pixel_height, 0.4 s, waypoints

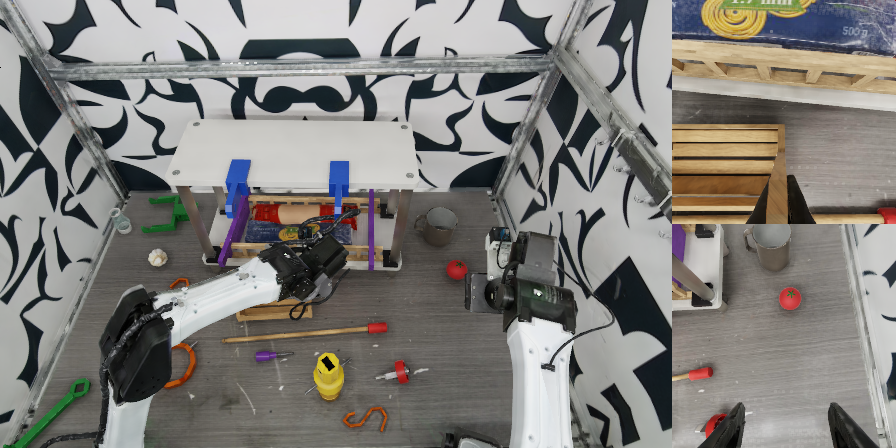R 278 664 383, 5 82 57, 100 -1 -8, 61. L -68 768 469, -4 83 56, 100 1 6, 8. Camera 889, 0 77 63, 100 1 0

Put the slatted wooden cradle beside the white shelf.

R485290225500500500501 L308280118500499499528
